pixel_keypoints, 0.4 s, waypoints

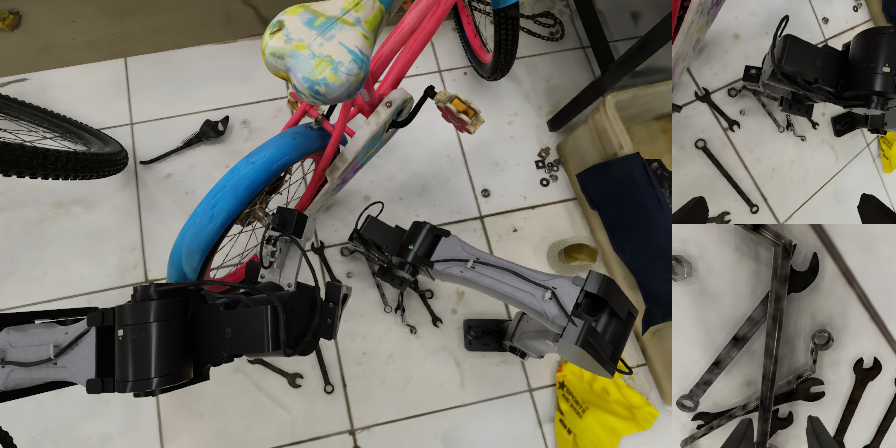R 130 93 820, 0 22 98, 49 -85 19, 32. L -28 84 520, 49 -12 87, 87 18 -46, 90. Camera 881, 1 -21 -98

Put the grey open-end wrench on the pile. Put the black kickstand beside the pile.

R548572489534597490547562492 L384605388500574372431526401
